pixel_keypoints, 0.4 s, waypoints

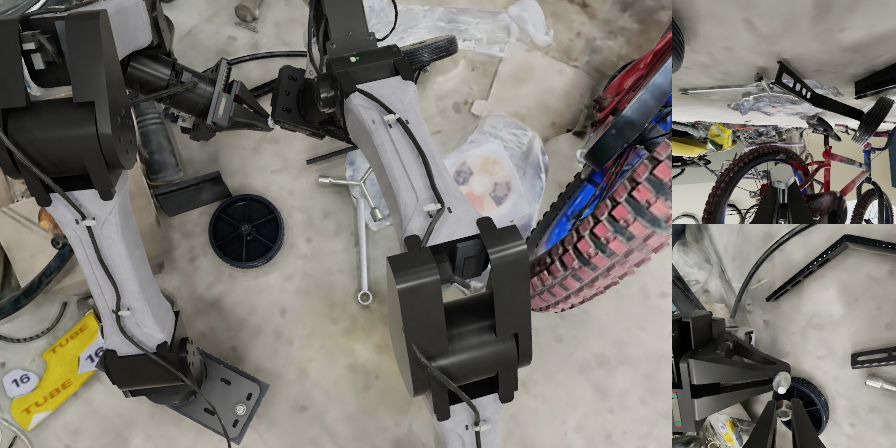R -66 -145 751, -51 -2 86, 84 19 50, 12. L -100 -142 791, 82 28 49, 17 -95 27, 7. Camera 851, 0 -26 -97

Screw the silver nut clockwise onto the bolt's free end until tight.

R496314499444334503457341495 L356295497438338495435357498
